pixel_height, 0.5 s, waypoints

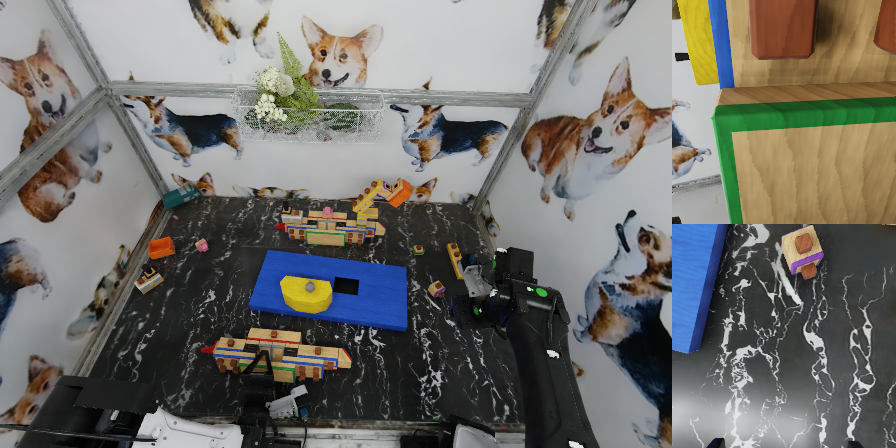R 304 637 292, -4 93 37, 99 0 11, 53. L -145 742 199, 3 34 94, 0 94 -34, 92. Camera 803, 2 76 65, 100 -2 0

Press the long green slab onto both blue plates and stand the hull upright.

R464313166500500500500 L265383055467501502501
